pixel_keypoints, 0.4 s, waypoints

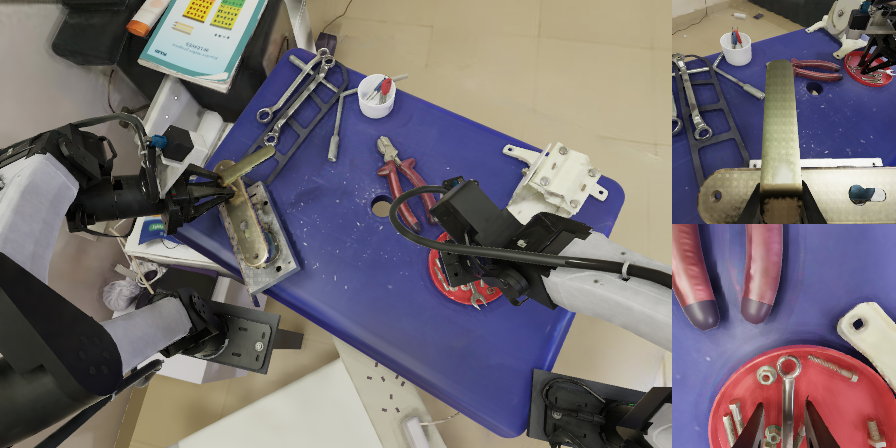R 198 50 643, 1 5 100, 96 -30 0, 26. L -168 -54 597, 83 -14 53, 40 82 -41, 22. Camera 664, -10 -30 -95

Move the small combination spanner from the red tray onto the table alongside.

R650550501608553501638540500 L306462520394458526390443510
